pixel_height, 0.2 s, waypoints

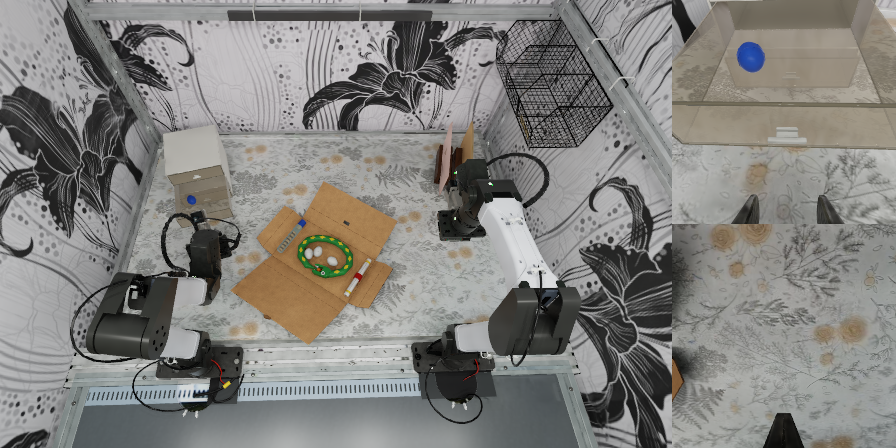R 299 783 423, 0 98 17, 100 0 3, 0. L -339 880 473, -28 47 84, 95 2 30, 34. Camera 936, 1 87 50, 100 -2 0

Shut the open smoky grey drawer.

R450235153500500500500 L207216077513505501499
